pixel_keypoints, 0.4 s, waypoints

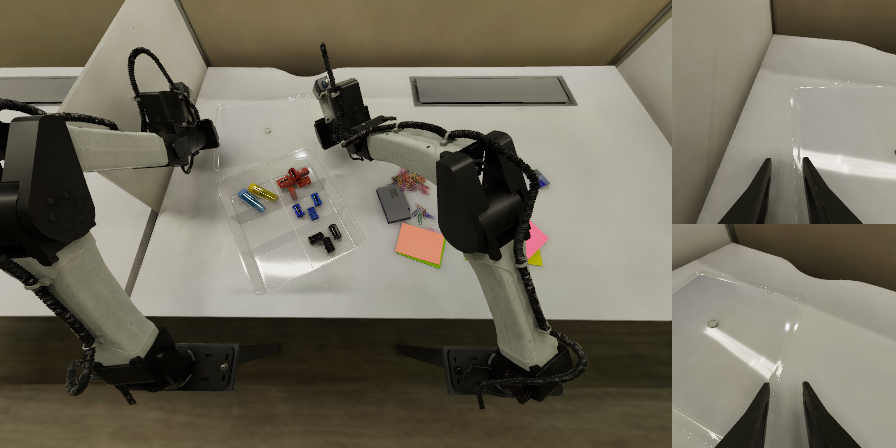R -30 -266 677, -40 -41 82, 86 -47 19, 34. L -355 -253 678, -11 -48 87, 99 -14 5, 32. Camera 554, -1 -41 -91

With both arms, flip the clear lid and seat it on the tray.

R509361514483359512497350510 L354373505380357502363361503
